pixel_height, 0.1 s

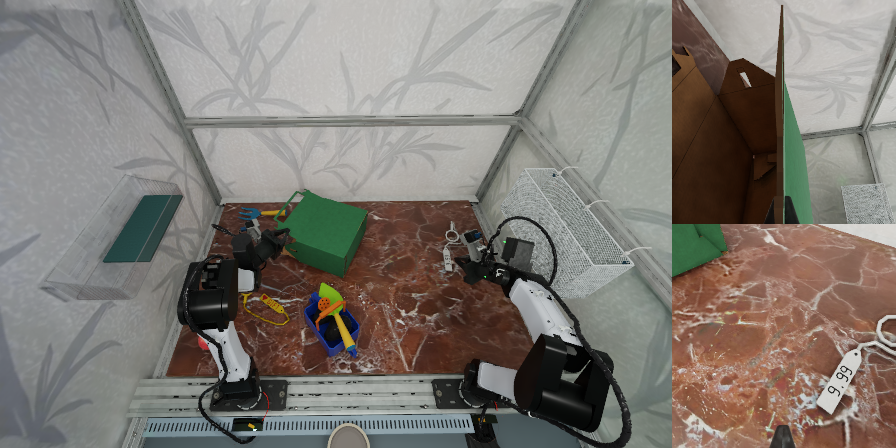R 376 731 470, -37 62 69, 88 0 47, 0. L -173 734 591, 57 11 82, 24 -97 -4, 2. Camera 882, 0 76 65, 100 1 0

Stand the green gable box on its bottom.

R458260151500500500500 L290233142506509522498
